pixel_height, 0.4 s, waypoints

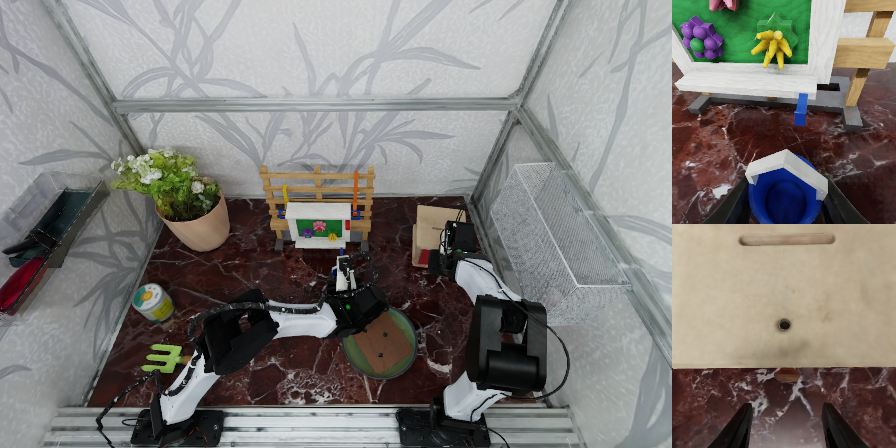R 296 806 507, 9 84 54, 98 0 -17, 47. L 2 821 481, -17 32 93, 98 5 17, 45. Camera 898, -1 78 63, 100 1 0

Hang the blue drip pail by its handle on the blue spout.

R442264092500500500499 L341271080505496497455
